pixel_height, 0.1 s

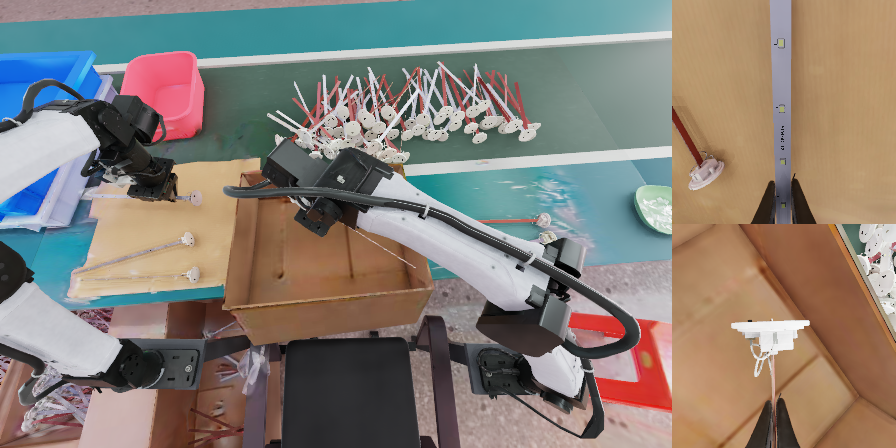R -39 473 226, -16 91 38, 54 -24 81, 2. L -411 529 287, -13 99 0, 6 1 100, 10. Camera 613, -1 93 37, 100 1 0

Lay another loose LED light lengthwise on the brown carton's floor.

R305218121500473502498 L172197084500500500490
